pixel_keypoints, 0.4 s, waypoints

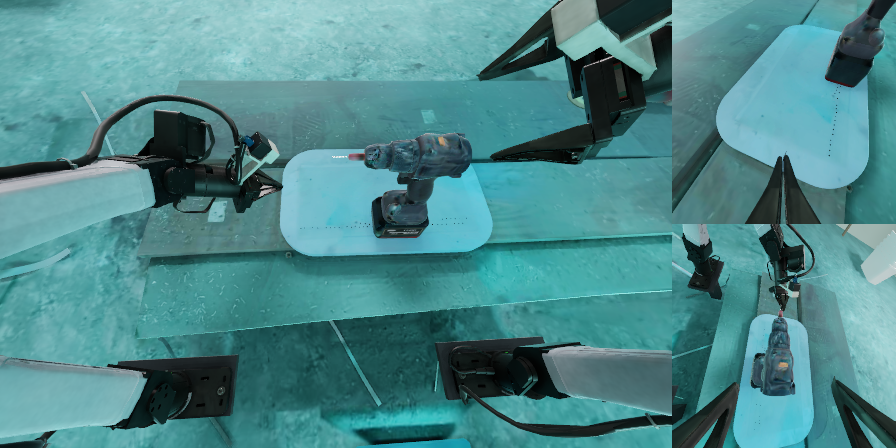R 181 -124 256, -76 10 64, -5 -99 9, 91. L -130 -82 505, 73 -4 68, 42 82 -40, 0. Camera 685, 2 -42 -91

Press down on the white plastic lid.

R830248589669410578655278596 L374438476438448472436438472
